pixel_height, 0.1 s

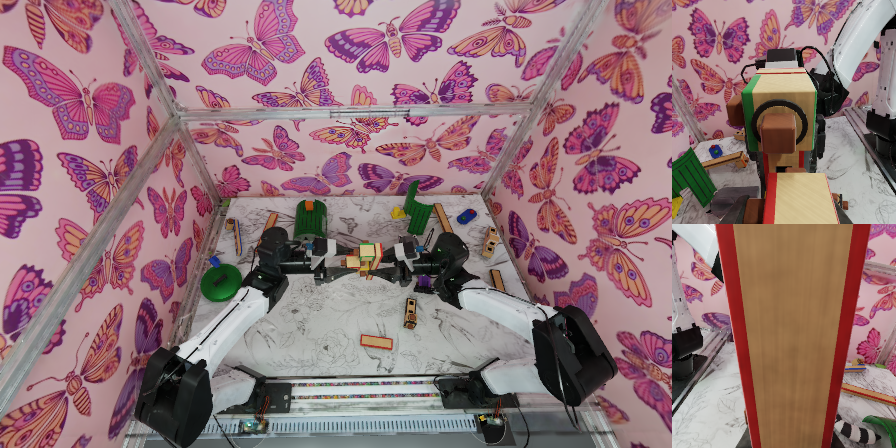R 84 619 358, -100 -2 -3, -2 -19 98, 31. L 31 576 346, 100 2 3, 2 22 -97, 43. Camera 888, -1 78 62, 100 1 0

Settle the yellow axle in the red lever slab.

R373266270501498500469 L351262300497498502457
